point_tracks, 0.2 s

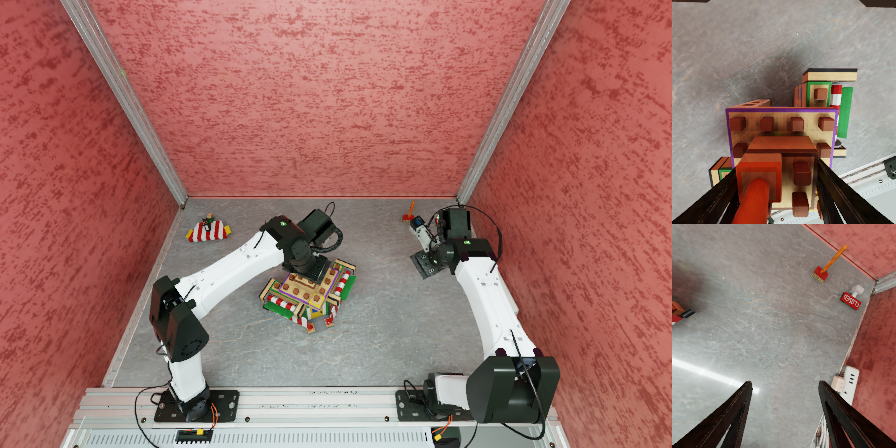R 256 95 829, -3 16 99, 87 -49 10, 69. L -69 132 816, 11 43 90, 90 33 -27, 63. Camera 893, 1 -63 -77
0: (444.4, 255.7, 0.711)
1: (414.4, 266.1, 0.825)
2: (440.9, 250.3, 0.834)
10: (301.8, 257.7, 0.708)
11: (324.5, 277.9, 0.804)
12: (297.8, 266.5, 0.827)

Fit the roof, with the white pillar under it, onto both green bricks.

0: (444.4, 255.8, 0.711)
1: (414.3, 266.2, 0.825)
2: (441.0, 250.3, 0.834)
10: (302.2, 263.7, 0.727)
11: (318.7, 285.6, 0.822)
12: (296.7, 275.4, 0.839)
